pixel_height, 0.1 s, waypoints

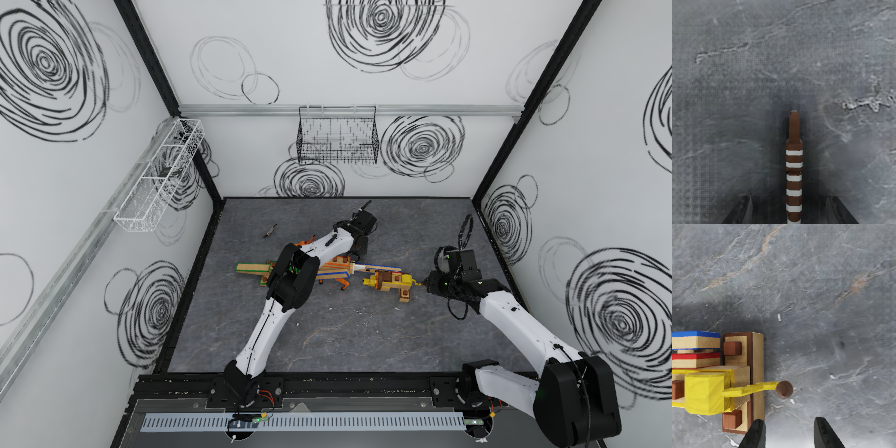R 306 790 412, -17 84 52, 95 28 -13, 28. L 71 867 601, 5 88 47, 99 2 -14, 41. Camera 886, 0 77 64, 100 -1 0

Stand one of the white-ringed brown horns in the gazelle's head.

R431283095500499501502 L354246017501500498499
